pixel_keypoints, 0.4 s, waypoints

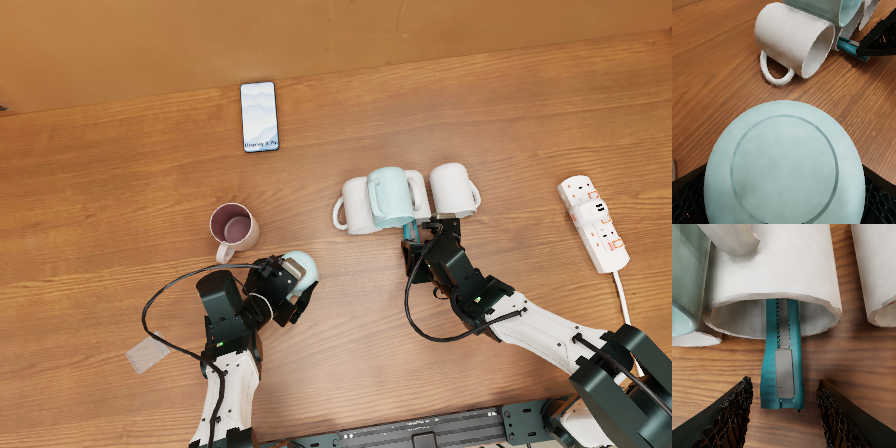R 161 43 942, -30 -38 88, 95 -8 29, 48. L -74 93 890, 53 -48 70, 76 63 -16, 75. Camera 957, 0 -20 -98

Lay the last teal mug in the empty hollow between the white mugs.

R623616435573568441608561443 L414611431471567442447539438
